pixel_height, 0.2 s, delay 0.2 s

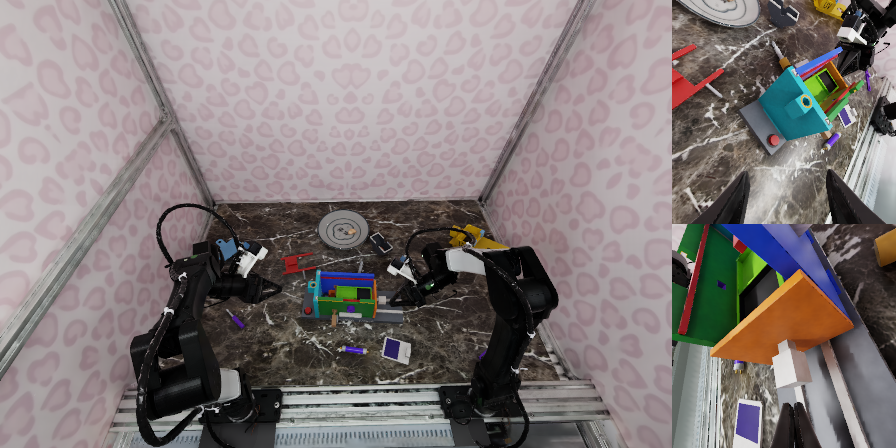R 171 822 399, -81 53 -24, 21 66 72, 0. L -176 707 390, 78 57 26, 60 -55 -57, 57. Camera 874, 0 75 66, 100 0 0

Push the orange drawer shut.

R394304051505500507500 L273287167500500500501
